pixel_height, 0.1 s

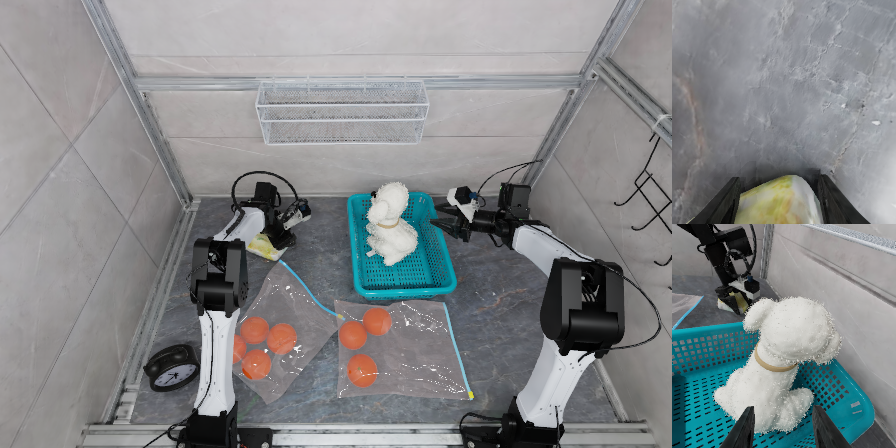R 264 692 609, -85 29 44, 39 -20 90, 43. L -154 868 678, 27 89 38, 51 20 -84, 58. Camera 889, 0 77 64, 100 0 0

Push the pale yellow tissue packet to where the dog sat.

R437215197500500500501 L287238027496502501499
